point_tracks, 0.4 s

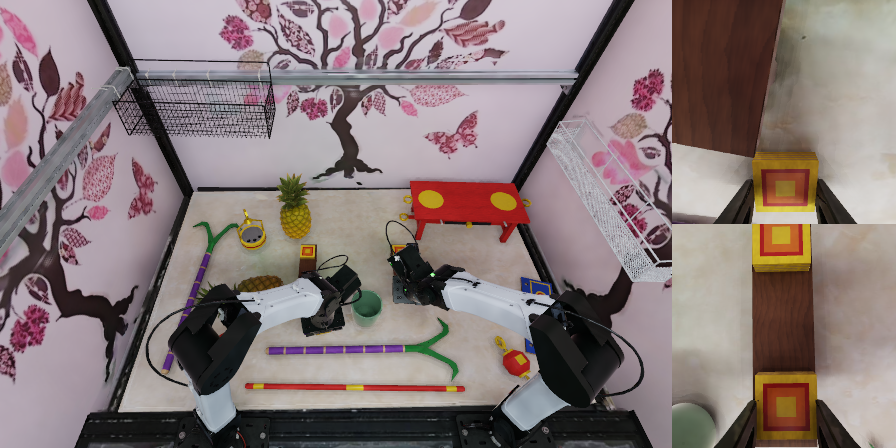R 189 173 909, 0 17 99, 100 0 0, 42. L -37 265 897, -4 50 87, 98 -17 14, 43. Camera 880, 0 -63 -77
0: (417.7, 289.7, 0.791)
1: (395.4, 288.9, 0.909)
2: (418.5, 288.9, 0.909)
10: (322.0, 312.6, 0.793)
11: (333.8, 322.6, 0.901)
12: (310.0, 327.5, 0.893)

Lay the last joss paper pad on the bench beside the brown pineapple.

0: (417.8, 289.7, 0.791)
1: (396.4, 288.8, 0.909)
2: (417.6, 288.8, 0.909)
10: (322.0, 312.5, 0.793)
11: (332.3, 322.8, 0.901)
12: (311.4, 327.2, 0.893)
